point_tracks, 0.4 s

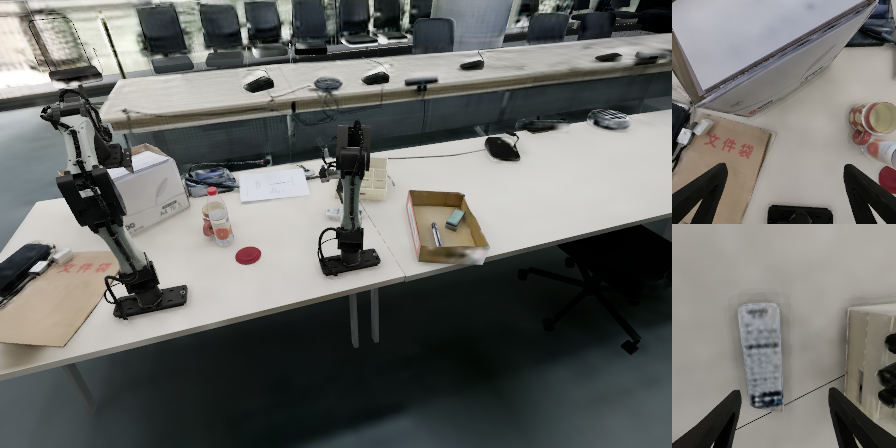R 36 -111 1348, -16 71 69, 21 -66 72, 72. L -674 -158 1058, -13 42 90, 96 -18 23, 94. Camera 849, 0 -78 -63
0: (351.1, 169.9, 1.265)
1: (343.0, 202.5, 1.314)
2: (347.5, 188.2, 1.381)
10: (94.6, 147.5, 0.951)
11: (134.3, 169.3, 1.071)
12: (92.9, 174.7, 1.045)

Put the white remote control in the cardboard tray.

0: (350.8, 171.1, 1.258)
1: (342.6, 204.6, 1.299)
2: (346.9, 191.0, 1.371)
10: (94.7, 147.5, 0.951)
11: (134.3, 169.3, 1.071)
12: (92.9, 174.7, 1.045)
